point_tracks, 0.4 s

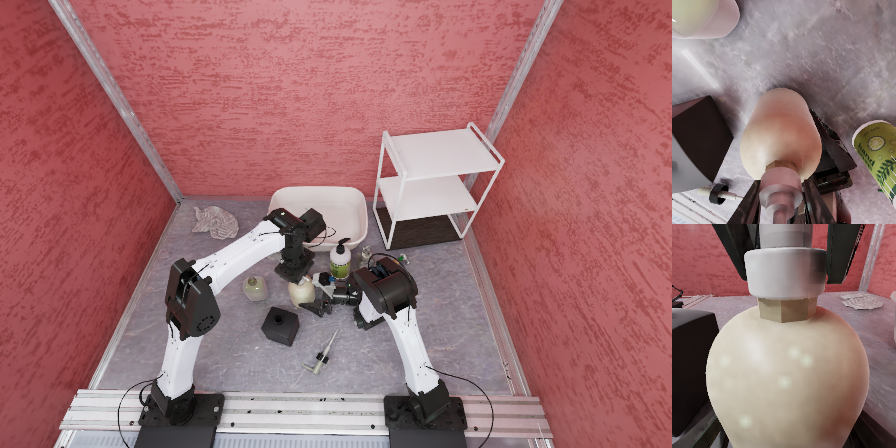R -97 218 936, -99 -4 14, 12 -77 63, 77. L -108 156 865, 2 63 77, 55 -65 52, 30. Camera 898, 0 -64 -77
0: (343.0, 295.9, 0.919)
1: (302.3, 307.4, 0.906)
2: (308.1, 279.4, 0.967)
10: (293.6, 254.9, 0.772)
11: (304.1, 271.3, 0.878)
12: (293.7, 284.0, 0.852)

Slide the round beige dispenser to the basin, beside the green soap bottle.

0: (343.0, 296.0, 0.919)
1: (303.6, 301.2, 0.919)
2: (307.0, 285.0, 0.954)
10: (293.4, 256.8, 0.779)
11: (301.6, 273.5, 0.884)
12: (295.8, 284.5, 0.861)
